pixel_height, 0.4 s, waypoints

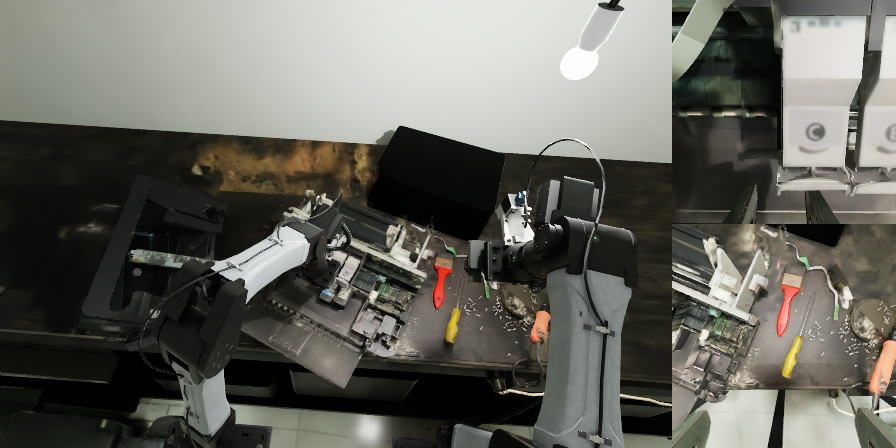R 303 521 339, 1 89 47, 100 2 -6, 92. L -16 741 443, 11 97 23, 89 0 -46, 31. Camera 827, 2 77 64, 100 -3 0

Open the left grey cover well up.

R494267306 L321273090500500500499
